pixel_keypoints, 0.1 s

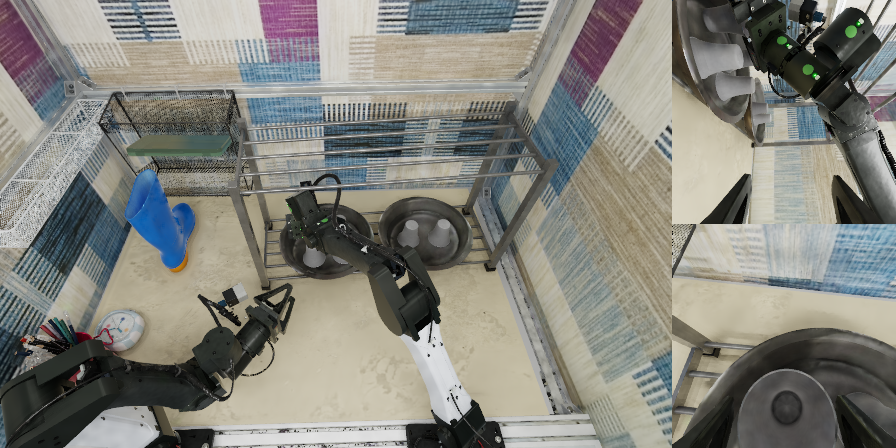R -77 -12 1012, -14 -17 98, 98 -14 12, 79. L -106 157 777, 57 -65 50, 2 -60 -80, 59. Camera 885, -1 -63 -78

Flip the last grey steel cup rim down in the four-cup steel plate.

R476505500457498501489490500 L414673500450595503453617496
